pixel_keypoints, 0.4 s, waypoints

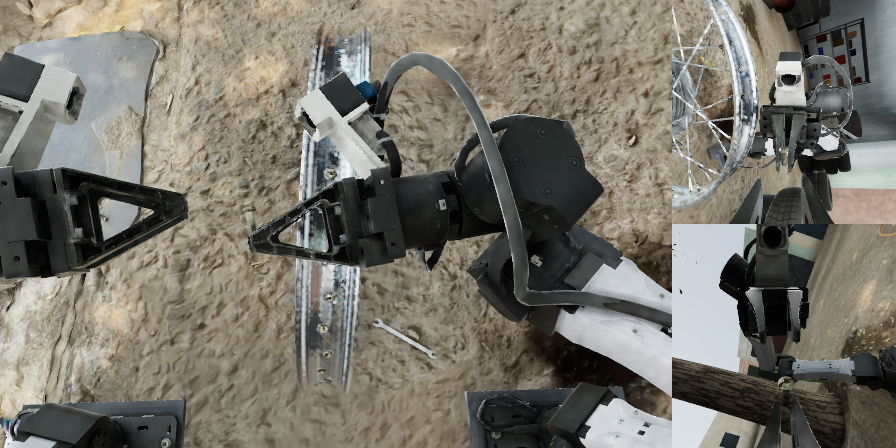R -51 12 354, -97 18 -17, -16 8 98, 6. L -121 -10 338, 94 -17 29, 28 -10 -96, 26. Camera 870, 1 -33 -94

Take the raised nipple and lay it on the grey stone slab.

R573483438413530424413531412 L143547453338487433344496455
